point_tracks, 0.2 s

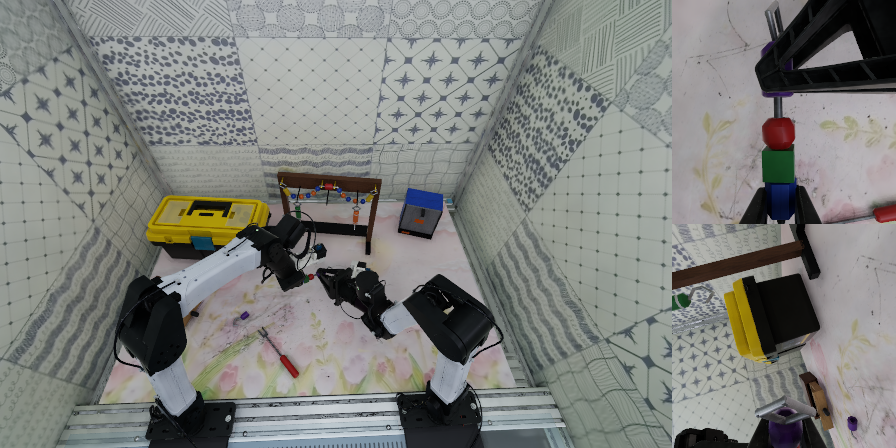R -41 149 861, -76 -36 54, -1 84 55, 16. L -111 162 826, 23 51 83, 48 68 -56, 17. Camera 876, 2 -64 -77
0: (353.9, 294.0, 0.796)
1: (322.0, 269.5, 0.851)
2: (322.2, 278.6, 0.871)
10: (281.0, 263.6, 0.727)
11: (300.0, 285.6, 0.816)
12: (294.8, 275.4, 0.836)

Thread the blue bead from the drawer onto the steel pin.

0: (353.9, 294.0, 0.796)
1: (322.1, 271.5, 0.855)
2: (322.2, 276.7, 0.867)
10: (283.6, 263.1, 0.729)
11: (301.4, 283.1, 0.822)
12: (297.9, 276.8, 0.835)
